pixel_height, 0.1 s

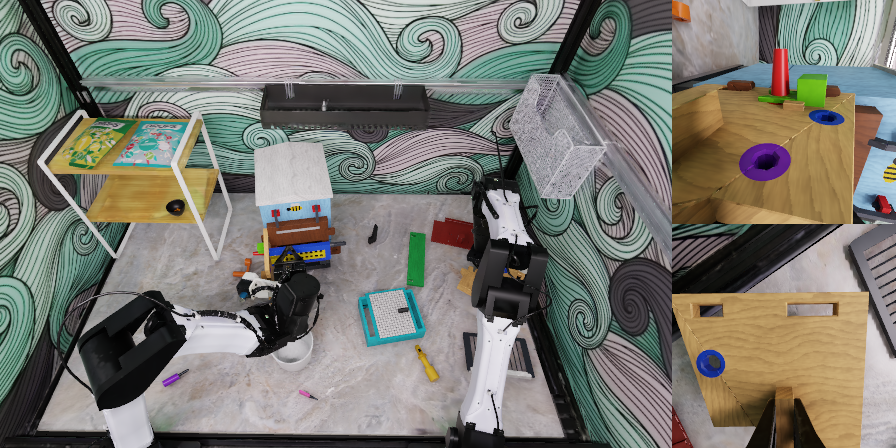R 376 811 524, 23 94 -25, -57 -8 -82, 12. L -108 724 509, -13 19 97, -3 -98 19, 49. Camera 885, 0 76 65, 100 0 0

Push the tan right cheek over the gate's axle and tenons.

R482269079513498506488 L290259162500500500457
